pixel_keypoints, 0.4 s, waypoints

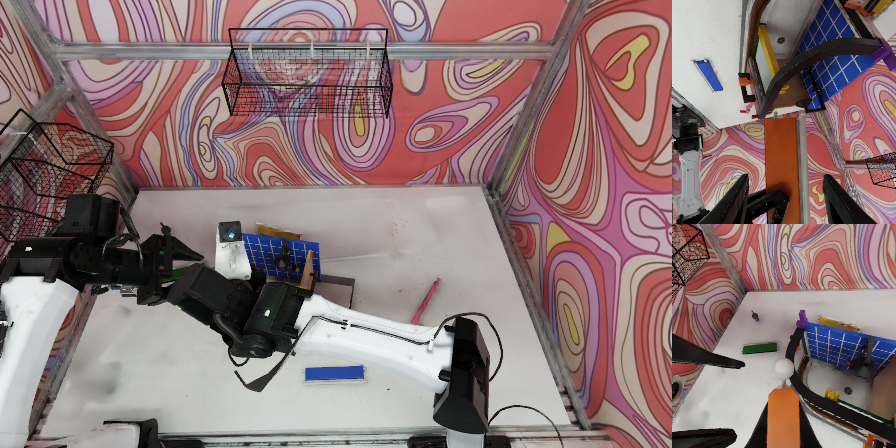R -192 81 671, -36 -31 88, 93 -7 36, 10. L -251 88 679, 66 18 73, -18 -91 38, 52. Camera 872, 0 -64 -77

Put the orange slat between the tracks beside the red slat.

R451575517422568516431559512 L290563500361547498362600502
